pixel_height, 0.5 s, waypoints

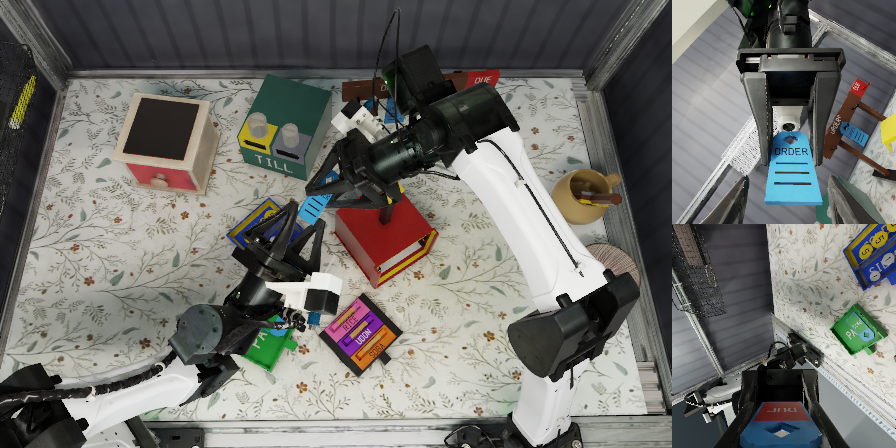R -10 623 313, -82 54 -20, 56 83 -3, 36. L -37 634 279, 52 -32 79, 56 83 -3, 53. Camera 928, 1 92 40, 100 -1 0

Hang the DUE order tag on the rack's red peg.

R324194305500500500496 L306221291500500502490
